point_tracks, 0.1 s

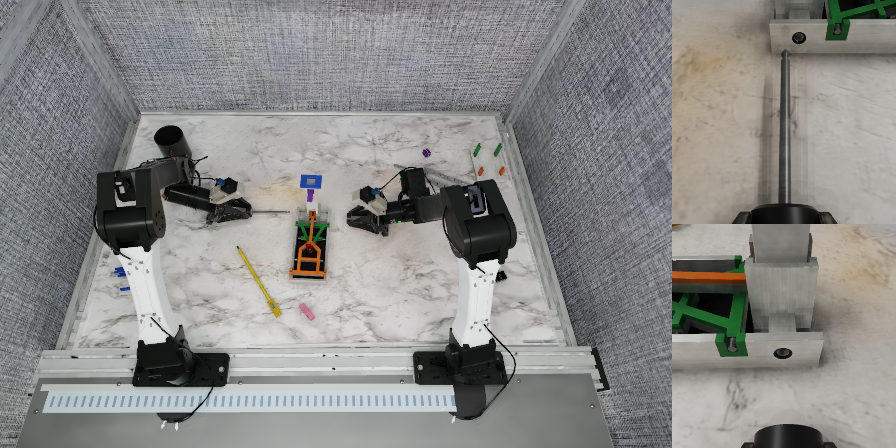R 45 -15 1045, -92 13 37, 7 -87 48, 29. L -239 -35 1046, 86 25 44, -2 89 -46, 29. Camera 923, 2 -48 -87
0: (397.4, 212.0, 1.001)
1: (352.5, 226.6, 1.033)
2: (353.4, 210.5, 1.057)
10: (199.2, 198.1, 0.993)
11: (244.3, 218.9, 1.035)
12: (246.5, 202.7, 1.057)

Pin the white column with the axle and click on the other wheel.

0: (392.3, 211.9, 1.004)
1: (347.3, 221.6, 1.038)
2: (347.5, 215.0, 1.048)
10: (200.5, 198.0, 0.987)
11: (245.7, 215.5, 1.036)
12: (246.8, 209.0, 1.046)
